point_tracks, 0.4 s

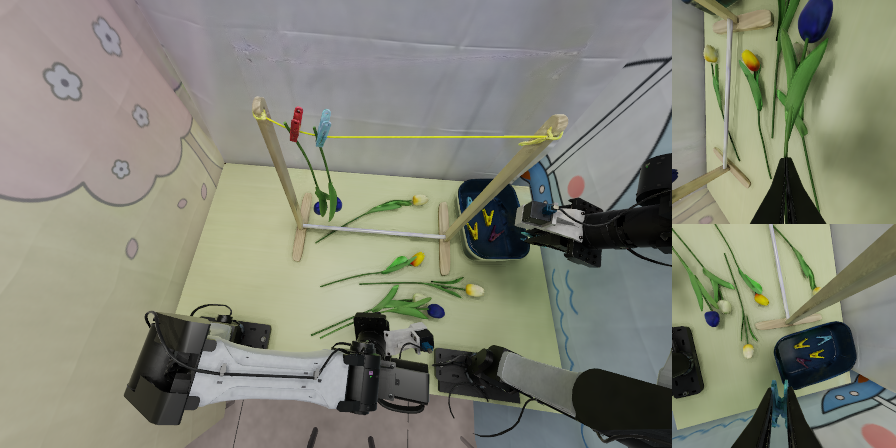R 384 25 497, -28 14 95, 29 -93 22, 16. L 95 215 589, 27 -20 94, 12 98 17, 3. Camera 730, -5 -37 -93
0: (614.5, 229.6, 0.383)
1: (532.2, 245.5, 0.493)
2: (534.2, 228.3, 0.501)
10: (369.8, 351.9, 0.476)
11: (377.8, 321.4, 0.591)
12: (376.8, 312.2, 0.587)

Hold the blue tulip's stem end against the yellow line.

0: (620.1, 225.5, 0.346)
1: (523.5, 227.6, 0.455)
2: (526.7, 217.3, 0.457)
10: (378.2, 339.7, 0.458)
11: (381.7, 306.4, 0.574)
12: (383.0, 298.7, 0.568)
